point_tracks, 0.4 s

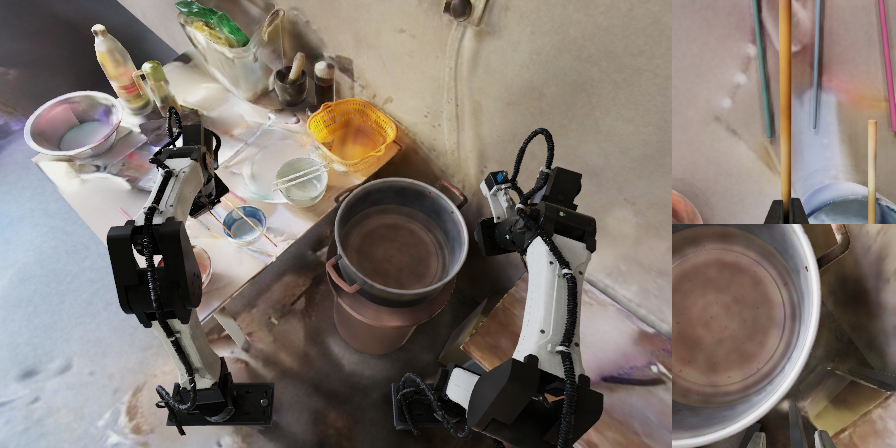R 298 21 763, -11 3 99, 98 -16 12, 24. L -314 -45 909, -25 27 93, 72 -59 37, 3. Camera 877, 2 -52 -86
0: (520.5, 233.9, 0.644)
1: (474.6, 236.1, 0.761)
2: (495.1, 232.5, 0.766)
10: (200.6, 187.0, 0.798)
11: (208.6, 202.3, 0.913)
12: (200.3, 208.0, 0.905)

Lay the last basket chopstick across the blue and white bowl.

0: (520.5, 233.9, 0.644)
1: (474.3, 236.1, 0.761)
2: (495.4, 232.4, 0.766)
10: (221.2, 192.8, 0.783)
11: (225.4, 204.1, 0.900)
12: (218.6, 209.3, 0.893)
